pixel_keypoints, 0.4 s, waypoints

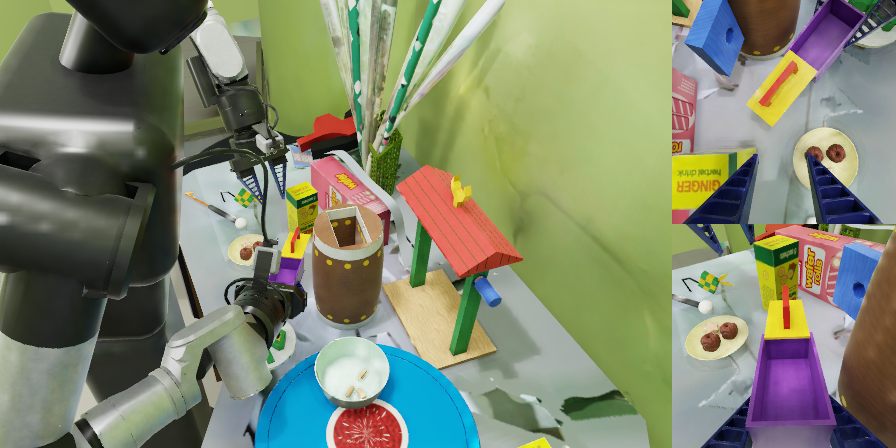R -101 112 1032, 15 -30 94, 99 11 -12, 52. L -131 -52 1115, 32 93 21, -84 38 -39, 42. Camera 851, 0 -75 -67

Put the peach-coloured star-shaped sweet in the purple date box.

R432628500440585498456588502 L379431547391515553415493563
